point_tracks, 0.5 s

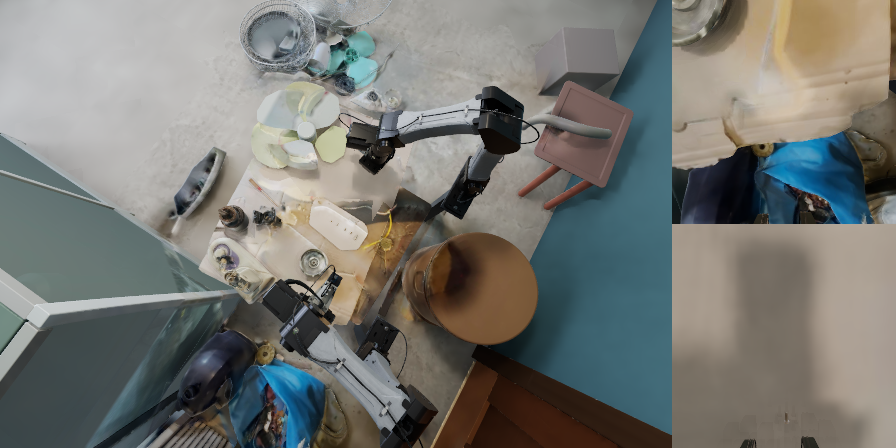R 120 -190 984, -5 16 99, 65 -75 16, 22. L -59 230 793, 1 18 98, 83 54 -10, 16. Camera 974, 0 -17 -99
0: (379.7, 151.2, 0.866)
1: (368.6, 170.5, 0.981)
2: (376.6, 161.3, 0.987)
10: (309.4, 317.4, 0.675)
11: (319.2, 315.5, 0.791)
12: (308.0, 307.8, 0.795)

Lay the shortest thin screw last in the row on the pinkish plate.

0: (377.1, 155.4, 0.897)
1: (370.3, 174.3, 1.013)
2: (378.2, 165.2, 1.017)
10: (309.4, 317.3, 0.675)
11: (319.3, 315.6, 0.791)
12: (308.0, 307.7, 0.795)
